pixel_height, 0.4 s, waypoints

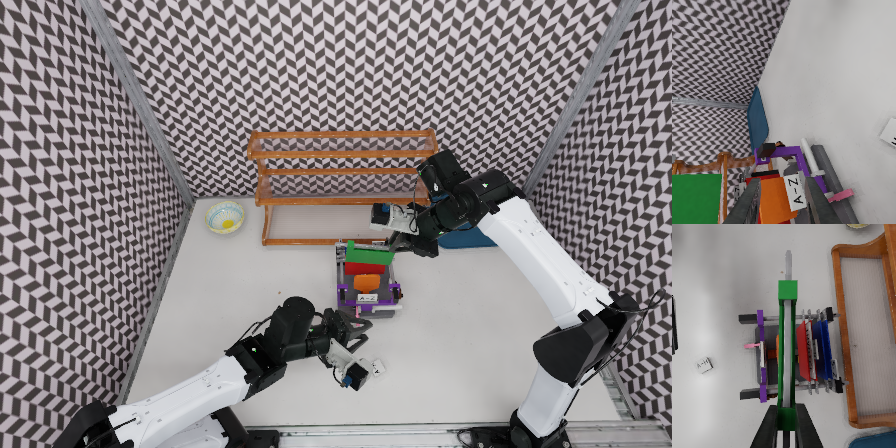R 110 601 433, -55 82 14, 7 -12 99, 14. L 42 705 289, 87 39 31, -24 87 -42, 33. Camera 875, -2 77 64, 100 2 0

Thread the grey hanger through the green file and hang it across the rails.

R392249246506491492486 L365332169500499500501
